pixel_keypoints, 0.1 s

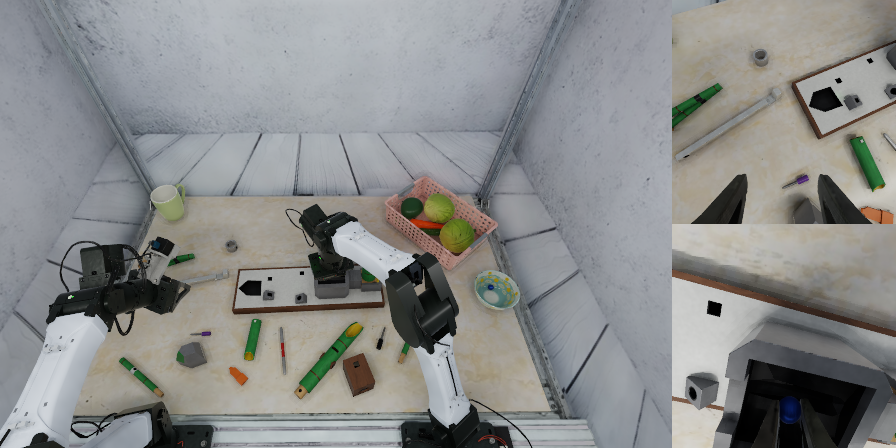R -17 135 935, -5 49 87, 95 -23 19, 15. L -365 139 792, 25 1 97, 93 28 -24, 53. Camera 881, 0 -65 -76

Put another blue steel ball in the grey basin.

R496546495490575498497572495 L299606500353598501329584499
